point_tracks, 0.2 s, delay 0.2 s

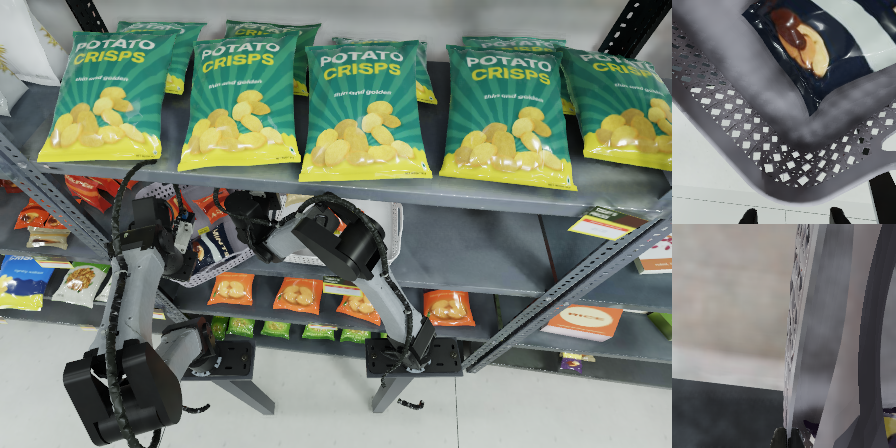R -181 -122 917, 4 -80 60, 99 -2 -10, 3. L -363 100 833, -21 28 94, 96 26 13, 35. Camera 865, -1 -55 -84
0: (255.6, 212.7, 0.844)
1: (259.6, 175.7, 0.918)
2: (268.4, 175.4, 0.915)
10: (165.0, 257.9, 0.721)
11: (189.4, 270.9, 0.837)
12: (165.0, 264.9, 0.830)

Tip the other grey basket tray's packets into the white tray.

0: (255.3, 209.0, 0.856)
1: (260.2, 166.2, 0.907)
2: (268.1, 166.5, 0.906)
10: (164.9, 258.0, 0.721)
11: (189.6, 271.0, 0.837)
12: (164.7, 264.9, 0.829)
